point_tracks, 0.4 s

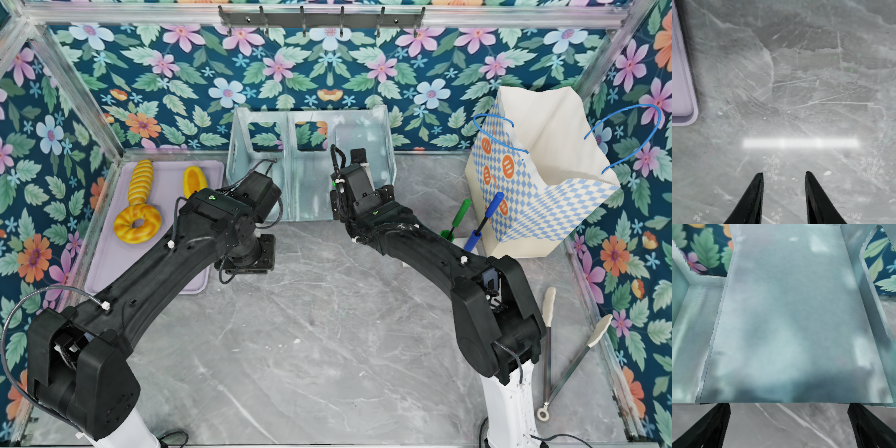R 59 -63 907, 4 -32 95, 99 -9 -7, 87. L -160 80 784, -2 37 93, 100 0 2, 30. Camera 853, 1 -53 -85
0: (363.8, 211.5, 0.794)
1: (338.6, 198.0, 0.911)
2: (386.4, 193.5, 0.903)
10: (241.0, 245.3, 0.673)
11: (266.3, 265.5, 0.785)
12: (240.3, 265.5, 0.784)

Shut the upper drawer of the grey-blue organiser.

0: (364.2, 211.3, 0.808)
1: (339.2, 198.6, 0.926)
2: (386.1, 194.0, 0.918)
10: (241.1, 245.4, 0.673)
11: (266.2, 265.5, 0.785)
12: (240.4, 265.5, 0.783)
